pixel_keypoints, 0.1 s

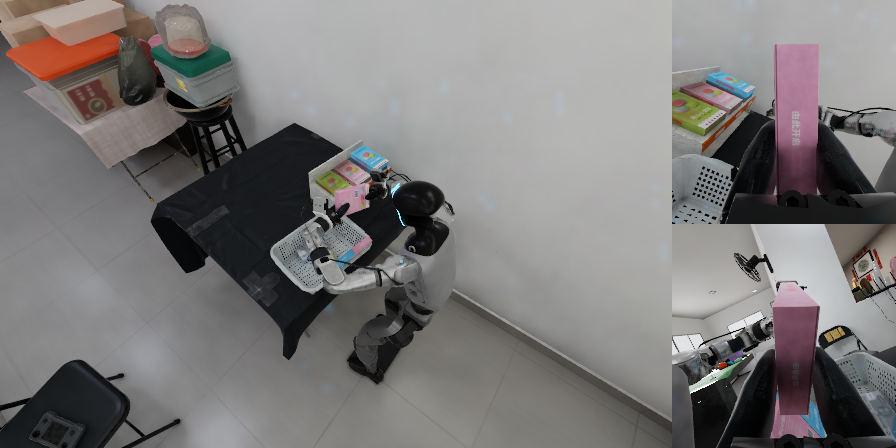R 105 -104 1238, -70 27 -66, -71 -19 68, 24. L 24 -67 1163, 62 -61 49, 71 19 -67, 23. Camera 1172, 0 -62 -78

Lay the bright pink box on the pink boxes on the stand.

R547450500531460503524458497 L485503500510473503504470497
